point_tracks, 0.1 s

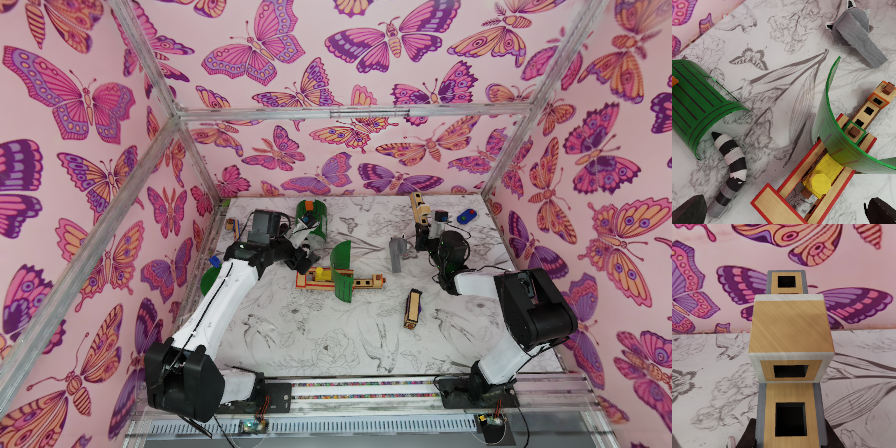R 293 6 940, -15 -62 77, 98 -3 17, 31. L -85 67 806, 51 2 86, 67 62 -41, 94. Camera 888, -1 -62 -78
0: (438.1, 250.5, 0.848)
1: (415.6, 226.0, 0.936)
2: (429.7, 225.6, 0.945)
10: (278.1, 250.0, 0.703)
11: (319.4, 260.6, 0.783)
12: (294.6, 234.8, 0.829)

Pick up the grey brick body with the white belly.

0: (431.4, 250.8, 0.820)
1: (410.7, 222.8, 0.898)
2: (416.2, 222.2, 0.903)
10: (282.6, 247.6, 0.692)
11: (325.4, 248.5, 0.775)
12: (295.4, 227.1, 0.815)
